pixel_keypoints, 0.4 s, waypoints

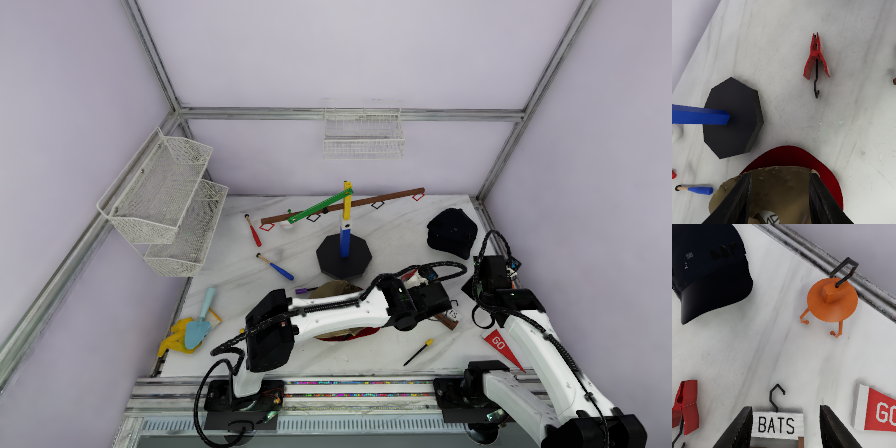R 416 189 814, 34 10 94, 71 63 -32, 47. L 155 183 775, 8 -5 100, 62 79 -1, 42. Camera 885, 1 -64 -77

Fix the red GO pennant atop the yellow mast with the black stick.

R664627471644618473661642469 L580639500581645486569620504
